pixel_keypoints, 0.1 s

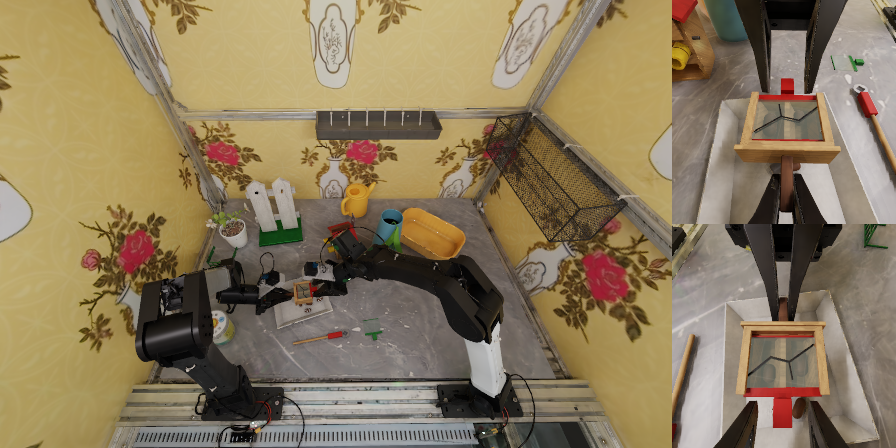R -59 201 775, -73 54 42, -18 -75 64, 34. L -152 225 776, 88 17 44, 18 74 -65, 8. Camera 802, -1 -64 -77

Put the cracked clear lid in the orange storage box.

R510570500481600514481591486 L412604500452611504451603496
